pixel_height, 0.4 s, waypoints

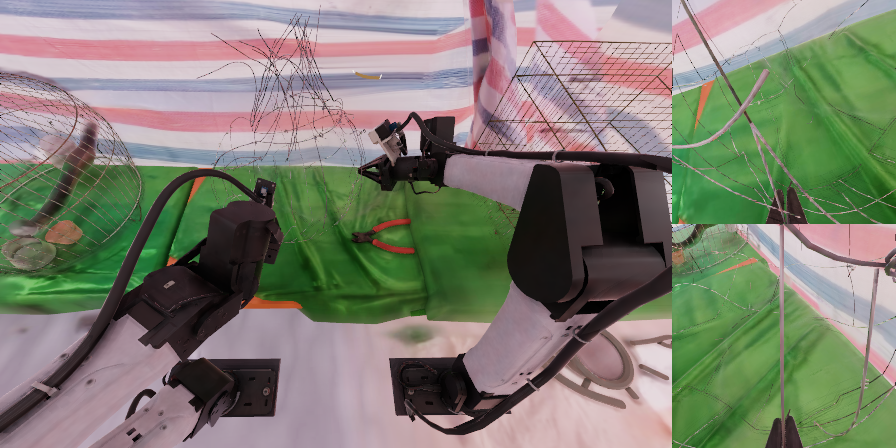R 75 418 413, -84 41 36, 46 16 88, 1. L -161 387 232, -17 55 82, 92 38 -6, 1. Camera 549, 1 86 51, 100 -1 0

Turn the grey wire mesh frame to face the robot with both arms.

R364164157501500501499 L254216188501501499499
